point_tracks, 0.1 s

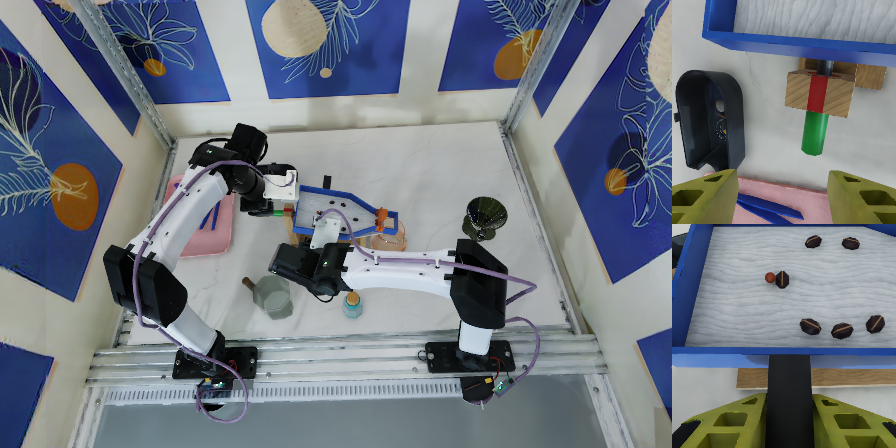R -39 47 877, -4 -33 94, 98 15 10, 20. L -163 -61 899, 21 20 96, 3 98 -21, 44. Camera 935, -5 -52 -86
0: (320.0, 265.8, 0.764)
1: (311.5, 242.4, 0.875)
2: (328.1, 244.9, 0.879)
10: (247.7, 184.1, 0.784)
11: (269.2, 211.7, 0.892)
12: (269.4, 186.6, 0.905)

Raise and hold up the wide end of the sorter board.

0: (318.0, 266.9, 0.769)
1: (313.6, 244.1, 0.881)
2: (325.1, 245.5, 0.883)
10: (220.3, 185.7, 0.777)
11: (248.4, 205.0, 0.892)
12: (239.4, 180.7, 0.898)
